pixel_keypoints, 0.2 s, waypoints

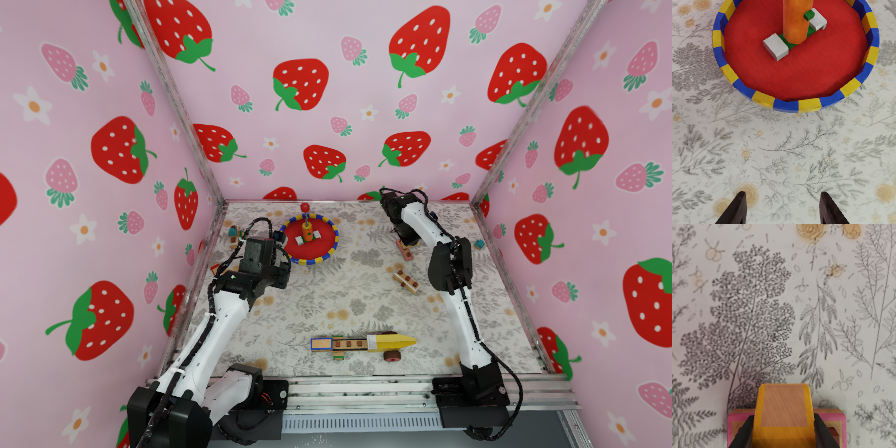R 291 61 1041, 46 44 77, 30 74 -60, 31. L -164 131 808, 15 0 99, 97 20 -15, 43. Camera 904, 2 -63 -78

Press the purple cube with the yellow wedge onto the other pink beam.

R567507509574524500577530517 L428577500456570499434561501
